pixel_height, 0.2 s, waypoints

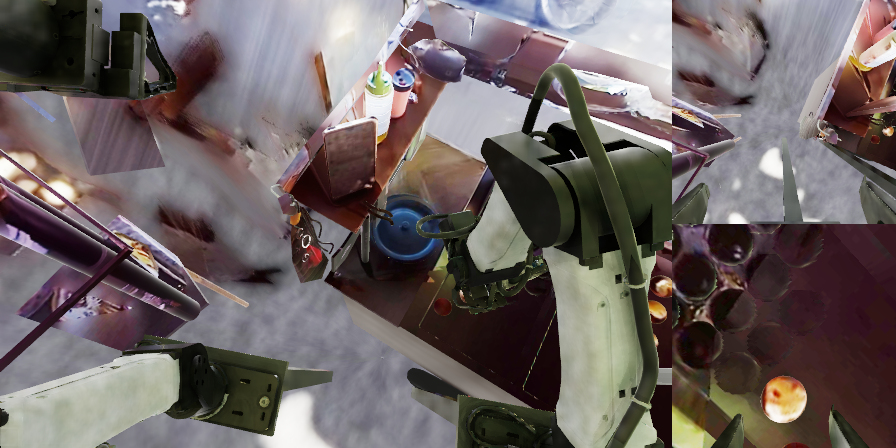R 225 758 158, 34 94 7, 23 -1 -97, 51. L -227 247 256, 10 90 43, 99 -3 -17, 92. Camera 829, -9 92 38, 100 9 0

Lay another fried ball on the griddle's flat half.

R479289066500501497501 L119078582500500500501
